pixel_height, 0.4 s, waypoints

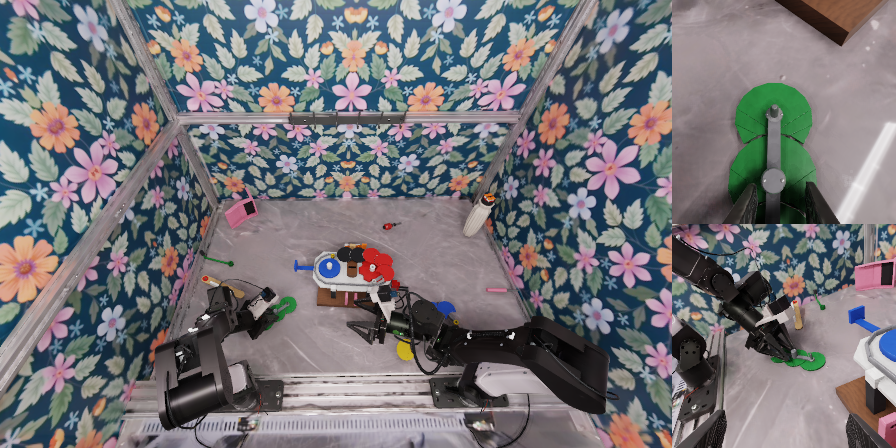R 52 726 285, -95 12 28, 30 31 90, 74. L -204 862 333, 57 70 43, 63 -4 -78, 31. Camera 883, 0 77 64, 100 0 0

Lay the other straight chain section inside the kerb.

R354311163502501502501 L271313021502499504501
